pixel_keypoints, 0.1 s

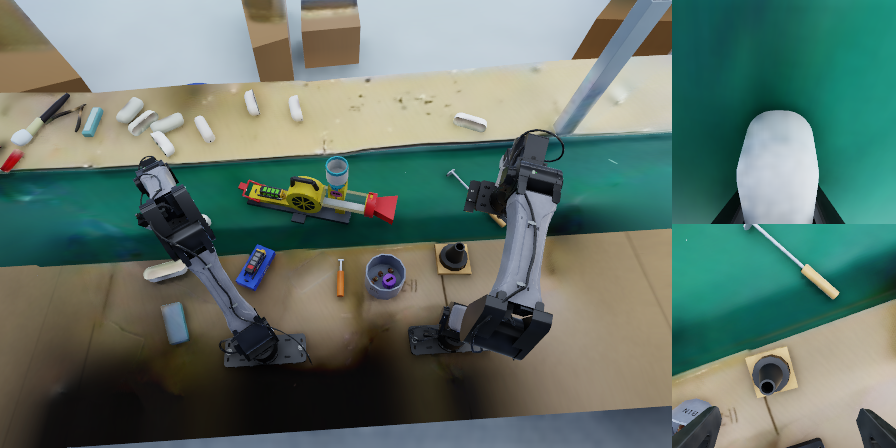R 356 -36 868, 13 14 98, 96 24 -16, 92. L -435 0 1134, 1 47 88, -28 -84 46, 35. Camera 982, -2 -48 -88

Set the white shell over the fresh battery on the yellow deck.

R672460500629468501682486499 L340468498355496491355504505
